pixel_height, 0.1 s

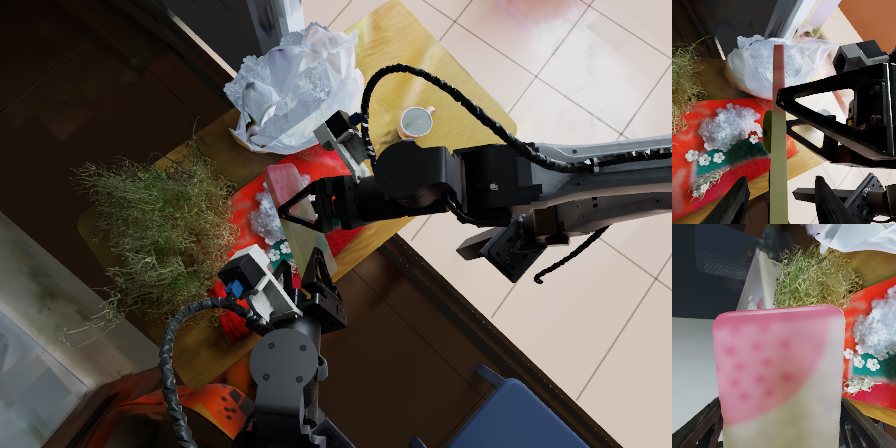R -44 557 113, -90 44 -4, 42 87 25, 82. L -44 535 38, 2 52 85, 85 -45 26, 48. Camera 795, 0 99 16, 100 0 0

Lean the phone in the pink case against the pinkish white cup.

R303209237500500500490 L301263258500500500495
